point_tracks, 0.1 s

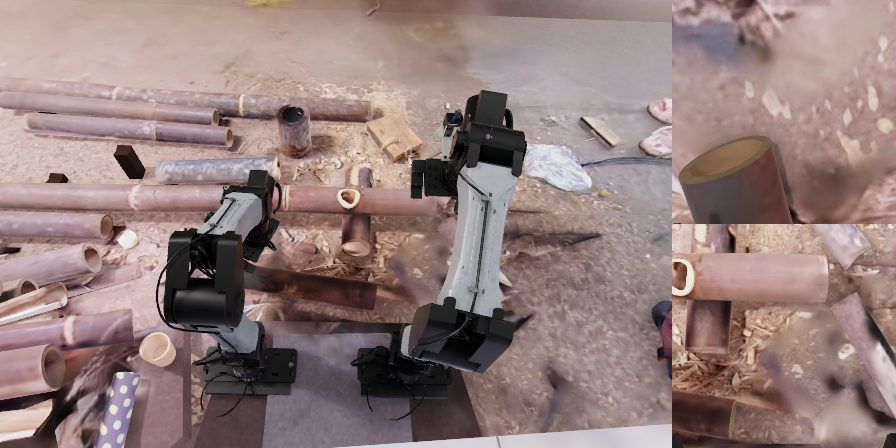R 202 -69 738, -2 11 99, 100 4 2, 95. L -203 67 940, -21 45 87, 36 -79 50, 95. Camera 938, 3 -53 -85
0: (463.0, 173.0, 0.619)
1: (411.5, 186.9, 0.737)
2: (470.9, 189.1, 0.739)
10: (254.4, 229.9, 0.836)
11: (263.7, 232.7, 0.968)
12: (241.5, 271.4, 0.911)

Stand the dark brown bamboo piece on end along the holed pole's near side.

10: (262.7, 232.3, 0.833)
11: (270.2, 234.9, 0.965)
12: (250.1, 274.4, 0.907)
